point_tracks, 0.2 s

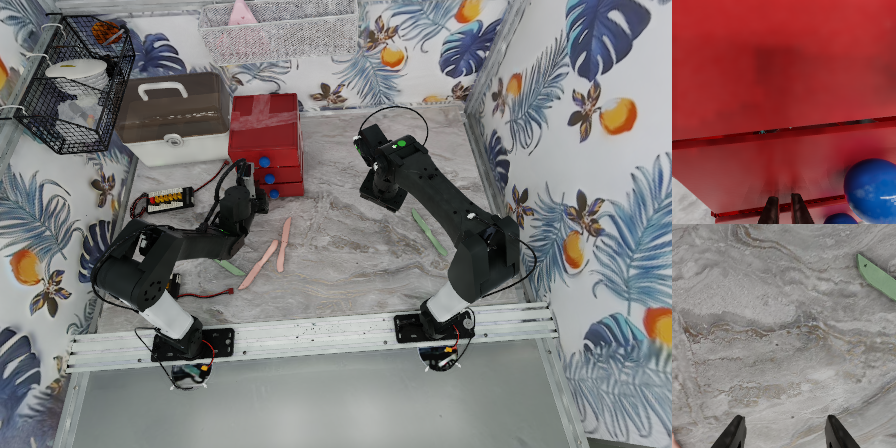R 114 -58 868, 3 27 96, 89 44 -15, 45. L -227 -113 970, 8 -68 73, 100 7 -4, 11. Camera 909, -1 -45 -89
0: (386.4, 183.0, 0.752)
1: (369.3, 195.5, 0.872)
2: (392.7, 206.7, 0.863)
10: (244.4, 211.6, 0.882)
11: (261.3, 184.5, 0.969)
12: (250.7, 183.7, 0.970)

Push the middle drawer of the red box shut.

0: (386.4, 183.0, 0.752)
1: (369.1, 195.4, 0.872)
2: (392.9, 206.7, 0.863)
10: (243.9, 205.6, 0.878)
11: (259.1, 176.0, 0.959)
12: (248.6, 175.7, 0.960)
